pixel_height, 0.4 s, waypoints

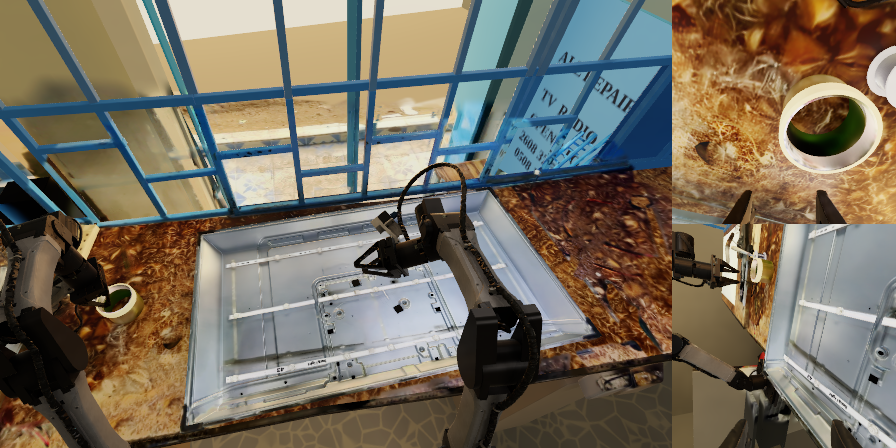R 60 664 422, -90 44 -2, 42 88 23, 47. L -563 755 394, 0 100 -1, -55 1 84, 38. Camera 890, 0 77 64, 100 0 0

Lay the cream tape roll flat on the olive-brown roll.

done
